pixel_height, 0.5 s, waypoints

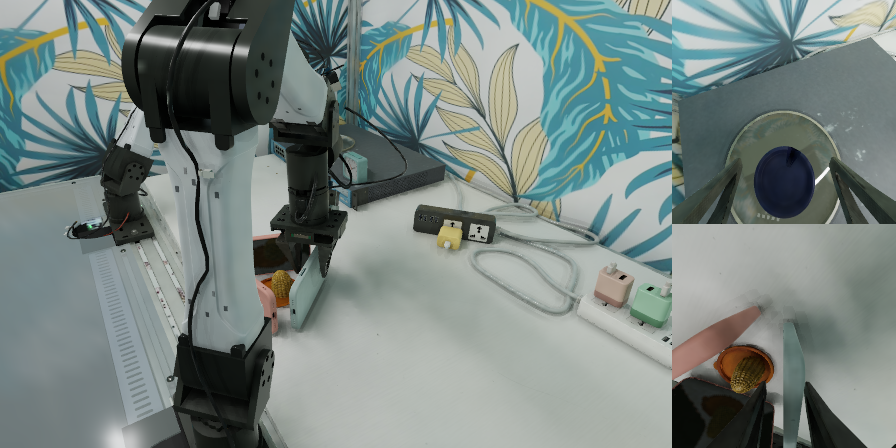R -36 379 551, 1 100 0, 96 -1 -27, 38. L -24 324 1176, 71 70 11, 15 0 -99, 89. Camera 432, 0 48 88, 100 0 0

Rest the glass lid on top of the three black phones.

R312267053500500500500 L327125102499500501495
